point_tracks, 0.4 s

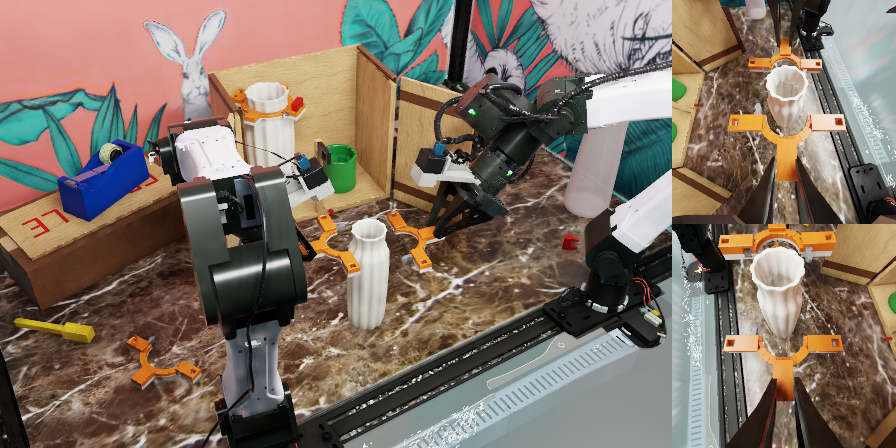R 155 4 1037, -62 72 30, -31 -58 75, 20. L -45 34 967, 66 41 63, 35 57 -74, 20. Camera 797, 0 -78 -62
0: (496.2, 166.4, 1.000)
1: (446.0, 234.8, 1.022)
2: (434.8, 219.2, 1.052)
10: (238.4, 212.4, 0.892)
11: (308.2, 257.3, 0.952)
12: (299.2, 240.2, 0.982)

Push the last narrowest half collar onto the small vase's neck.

0: (488.2, 158.5, 0.993)
1: (433.7, 224.1, 1.011)
2: (425.2, 213.3, 1.032)
10: (242.7, 211.4, 0.894)
11: (310.5, 253.2, 0.960)
12: (304.0, 241.5, 0.980)
